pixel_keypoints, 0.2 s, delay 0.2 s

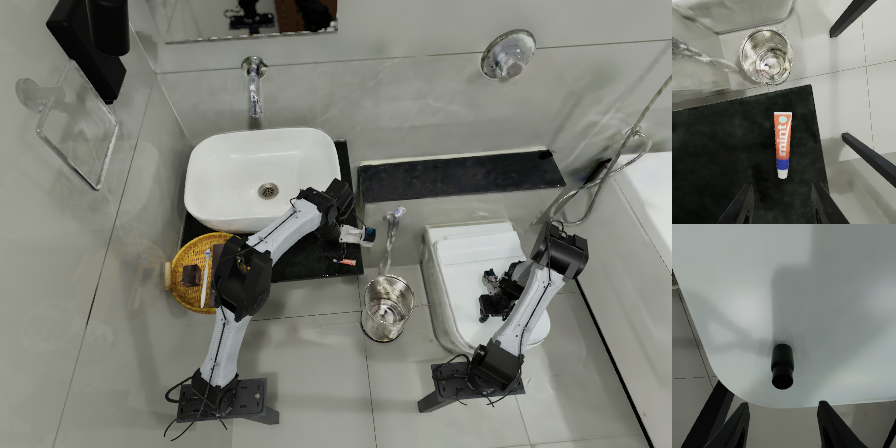R 511 294 1222, 3 53 85, 100 -4 -1, 48. L 11 76 1027, 27 52 81, -9 85 -52, 40. Camera 986, -2 -52 -86

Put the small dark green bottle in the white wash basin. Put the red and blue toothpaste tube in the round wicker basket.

R661618530640636527658636527 L496521536506563536508540531
